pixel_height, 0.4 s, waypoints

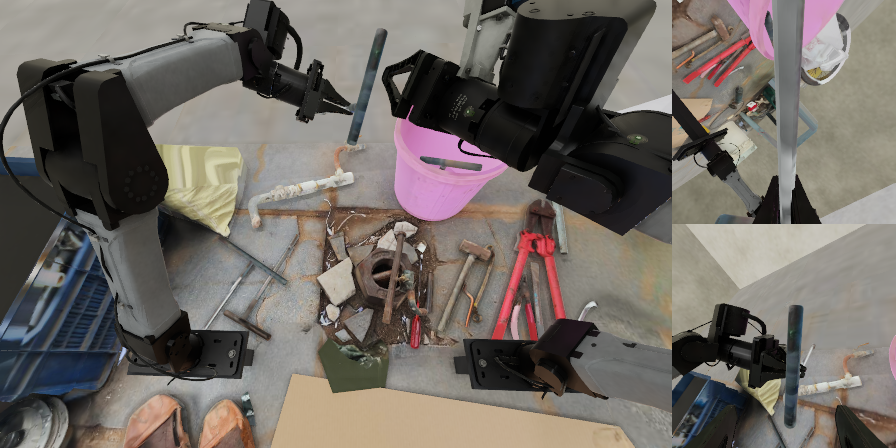R 89 233 338, -46 25 85, 82 50 29, 71. L 8 351 439, 91 41 -6, 34 -65 68, 9. Camera 863, -4 88 47, 100 4 0

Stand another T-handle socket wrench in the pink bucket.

R413080634501502501501 L351104528500503496491
